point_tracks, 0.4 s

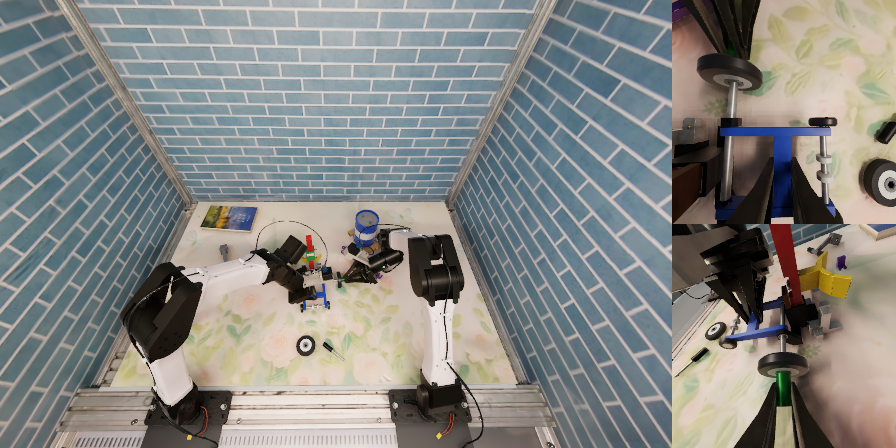R 39 182 850, -87 47 17, -12 -53 84, 15. L -72 226 802, 50 56 66, 14 70 -70, 16. Camera 801, 1 -64 -77
0: (379.3, 262.3, 0.829)
1: (348.3, 281.7, 0.835)
2: (346.7, 274.4, 0.865)
10: (290.3, 279.3, 0.723)
11: (313.9, 300.2, 0.789)
12: (313.1, 290.0, 0.815)

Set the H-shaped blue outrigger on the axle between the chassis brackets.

0: (379.0, 260.5, 0.828)
1: (348.7, 280.7, 0.837)
2: (347.1, 274.1, 0.863)
10: (290.1, 280.2, 0.723)
11: (314.0, 300.7, 0.790)
12: (313.2, 290.8, 0.814)
